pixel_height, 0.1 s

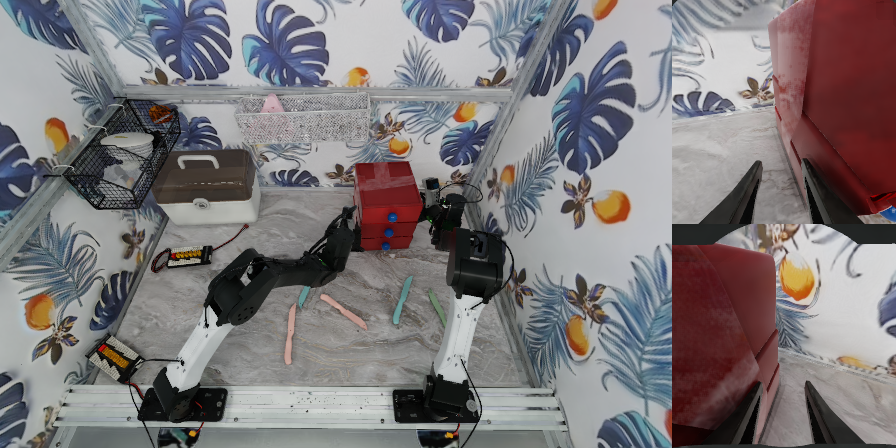R 275 752 724, -36 20 91, 93 -2 37, 45. L 45 765 616, 24 22 94, 97 1 -25, 44. Camera 872, 0 78 63, 100 0 0

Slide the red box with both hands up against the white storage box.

R404198114499498501499 L346225117502499499501
